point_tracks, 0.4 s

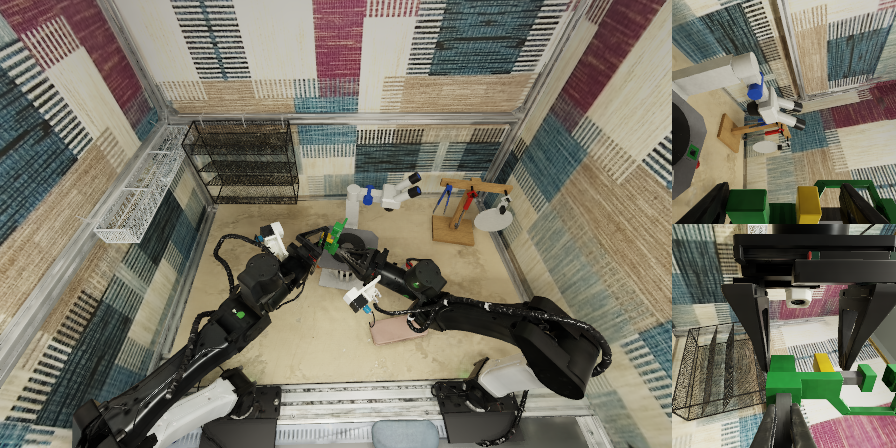R 22 69 679, -89 -45 4, 23 -53 -81, 10. L -35 36 660, 57 -61 56, 24 -53 -82, 70. Camera 884, -1 -63 -77
0: (390.2, 276.0, 0.673)
1: (343.6, 255.7, 0.691)
2: (346.8, 250.1, 0.666)
10: (286.7, 276.1, 0.593)
11: (324.9, 229.8, 0.623)
12: (317.4, 248.4, 0.697)

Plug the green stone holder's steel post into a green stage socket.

0: (390.4, 275.7, 0.674)
1: (344.4, 254.3, 0.688)
2: (346.5, 250.5, 0.672)
10: (286.5, 277.0, 0.595)
11: (325.0, 231.3, 0.627)
12: (317.1, 250.1, 0.700)
